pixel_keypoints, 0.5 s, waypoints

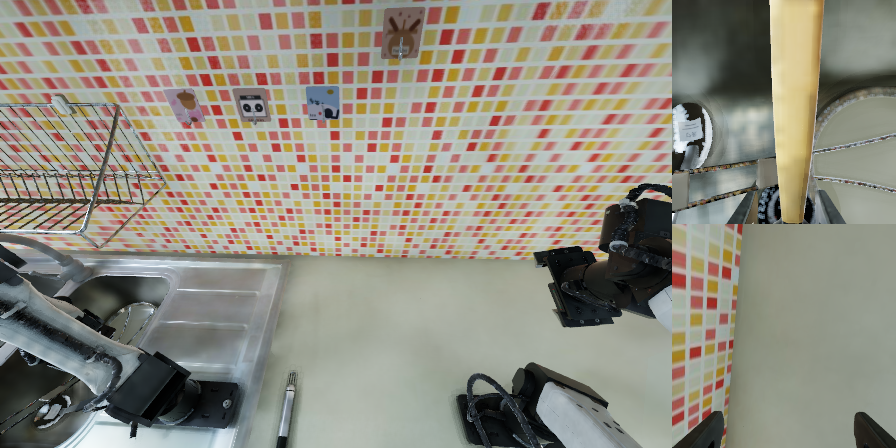R 418 123 452, 27 30 91, 10 93 -34, 80. L -644 334 599, -58 56 59, 14 -65 75, 35. Camera 565, -3 -73 -68

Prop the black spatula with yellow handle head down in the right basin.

R759588500702554502725638498 L193664275230668329202715307
